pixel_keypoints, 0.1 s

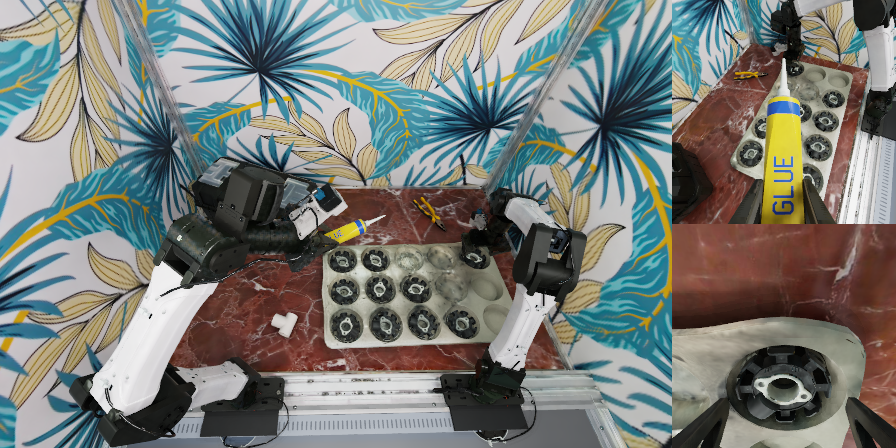R 473 96 968, -3 62 78, 100 -1 4, 91. L -12 26 548, 72 5 69, 42 76 -50, 28. Camera 862, 2 -62 -79

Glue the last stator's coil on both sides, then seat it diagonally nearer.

R655513511621546509657545509 L439519500498534503490508497
